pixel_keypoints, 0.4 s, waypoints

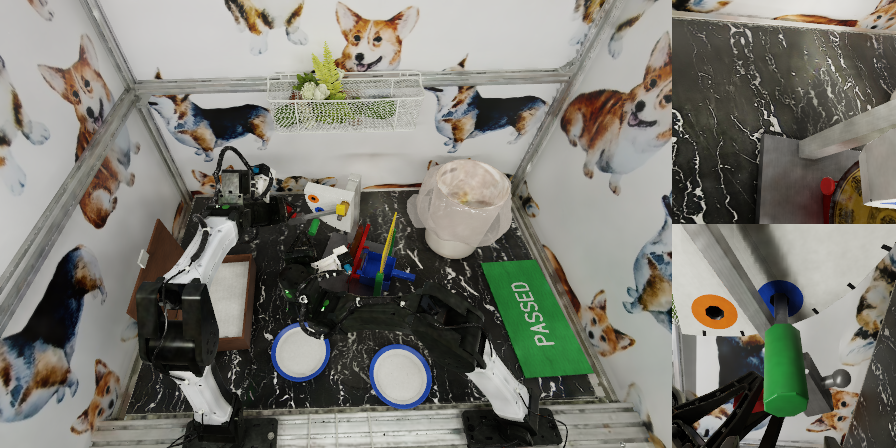R -77 40 849, -2 -74 67, 15 66 74, 35. L -127 -36 900, 53 -10 84, 83 -12 -54, 38. Camera 894, -1 -63 -77

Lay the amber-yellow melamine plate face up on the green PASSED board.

R474588425468509431477534439 L405486455451475456432481463
